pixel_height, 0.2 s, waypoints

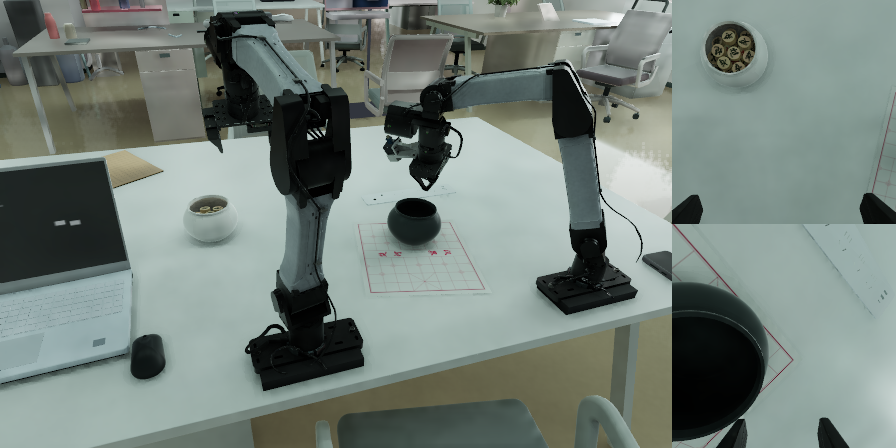R 233 480 979, 15 91 40, 50 -42 76, 44. L -173 325 822, -11 89 43, 95 -3 30, 95. Camera 631, 0 53 85, 100 -1 0

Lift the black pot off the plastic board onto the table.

R425183144501496491499
